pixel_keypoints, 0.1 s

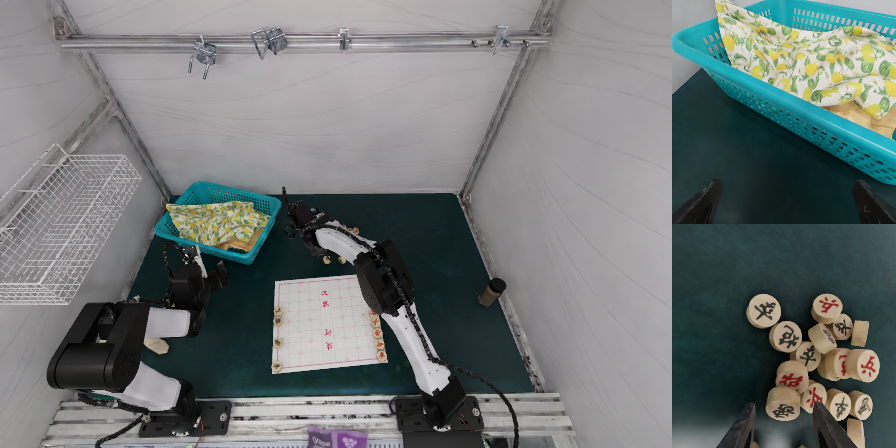R -15 66 1035, 24 13 96, 92 -33 -19, 40. L -391 130 926, -23 -40 89, 97 -20 16, 93. Camera 872, 0 -64 -77

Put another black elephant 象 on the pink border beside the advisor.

R485527504486537504506526502 L363601500
